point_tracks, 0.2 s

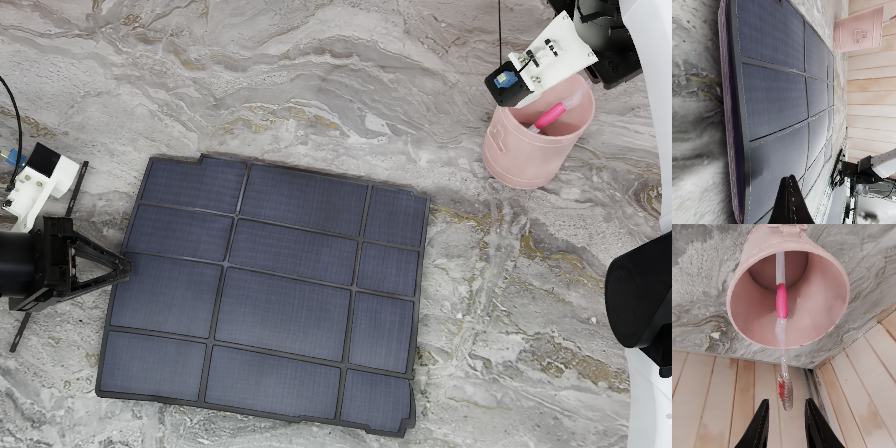R 254 -163 838, 22 15 97, -47 -85 24, 26. L -211 44 843, 80 8 59, 59 -29 -76, 0. Camera 848, 7 -44 -90
0: (611.9, 5.8, 0.723)
1: (614.0, 73.7, 0.833)
2: (587.8, 35.1, 0.844)
10: (-11.5, 263.0, 0.772)
11: (121.6, 266.7, 0.835)
12: (113.3, 271.8, 0.851)

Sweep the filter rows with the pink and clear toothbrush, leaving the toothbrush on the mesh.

0: (604.2, 14.9, 0.754)
1: (607.6, 84.5, 0.863)
2: (582.0, 49.6, 0.875)
10: (-4.8, 275.2, 0.786)
11: (125.3, 278.5, 0.850)
12: (117.1, 283.9, 0.865)
